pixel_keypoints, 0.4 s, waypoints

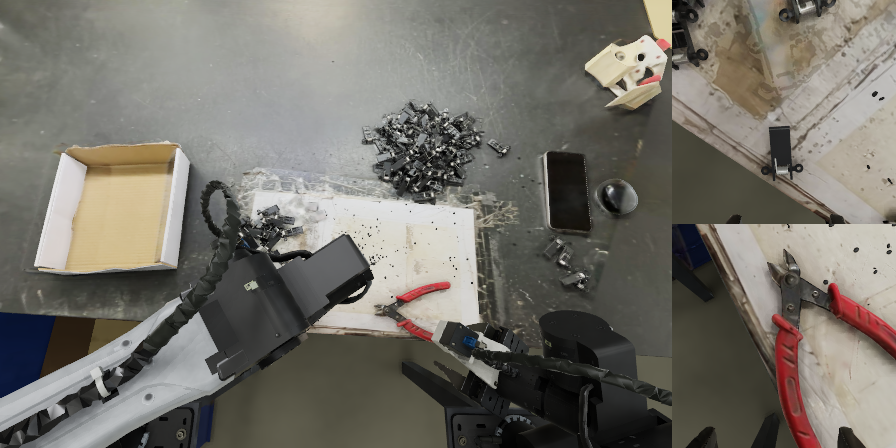R 175 191 466, -51 -2 86, 51 -81 28, 55. L -57 128 467, 1 25 97, 78 -60 15, 39. Camera 571, 0 -30 -95

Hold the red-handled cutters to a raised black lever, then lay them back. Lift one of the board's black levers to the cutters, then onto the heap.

R685744519594723508610656503 L460630535482615525456651521
